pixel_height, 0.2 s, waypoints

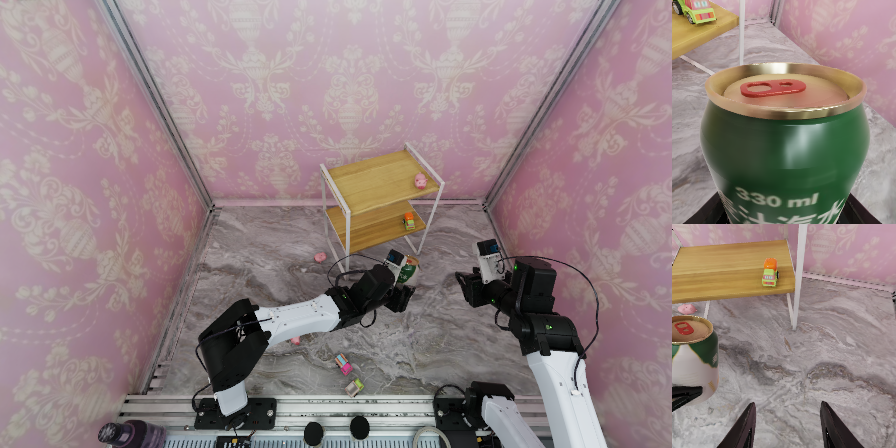R 324 647 365, -21 58 79, 97 0 25, 47. L 177 737 385, 70 50 52, 69 -27 -67, 65. Camera 906, -1 77 63, 100 1 0

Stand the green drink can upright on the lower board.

R468275257499500500501 L395279175500477506459
